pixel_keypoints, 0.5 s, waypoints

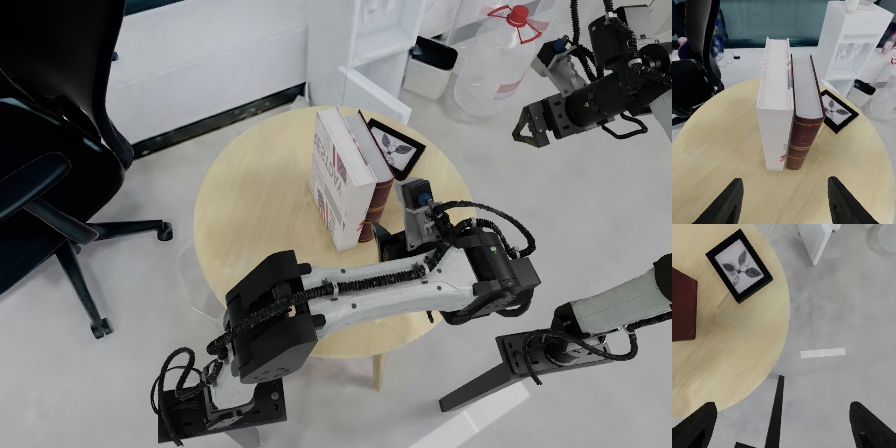R 348 -165 804, -27 10 96, 90 -33 29, 94. L 89 -4 715, -35 -55 76, 93 -32 20, 60. Camera 879, 8 -48 -87

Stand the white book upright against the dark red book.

R759318500 L594575499577489501527513493
